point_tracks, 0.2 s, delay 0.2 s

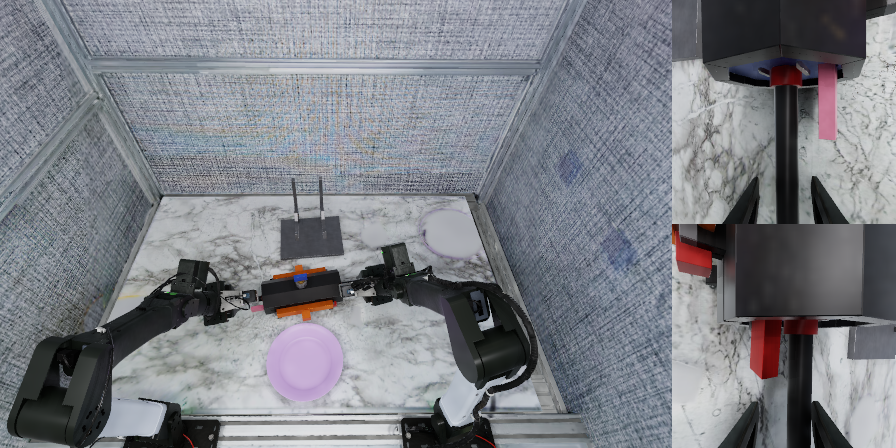R 71 172 962, -52 16 84, -16 -98 9, 39. L -272 211 915, 34 19 92, 17 95 -25, 36. Camera 887, 1 -65 -76
0: (388.7, 284.1, 0.862)
1: (362.9, 295.0, 0.960)
2: (359.5, 274.1, 0.965)
10: (204.1, 303.5, 0.805)
11: (236.1, 312.8, 0.908)
12: (234.2, 291.9, 0.923)

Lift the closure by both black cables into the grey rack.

0: (388.5, 282.0, 0.861)
1: (362.5, 292.5, 0.959)
2: (359.3, 271.7, 0.964)
10: (204.8, 303.5, 0.806)
11: (236.7, 312.6, 0.910)
12: (234.7, 291.8, 0.924)
